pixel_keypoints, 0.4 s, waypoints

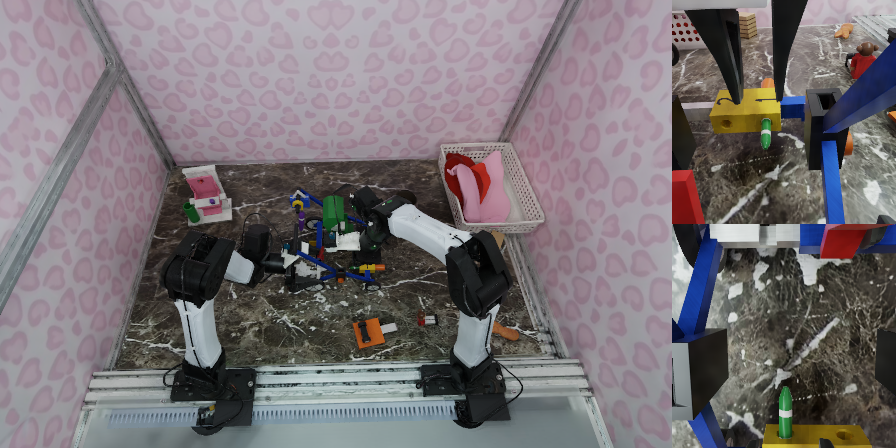R 56 96 1010, -31 53 79, -1 -83 55, 27. L -50 118 1020, 98 9 16, 1 83 -55, 87. Camera 986, 0 -55 -83

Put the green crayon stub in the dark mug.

R535526516519566517518549512 L439558500482588502482540498
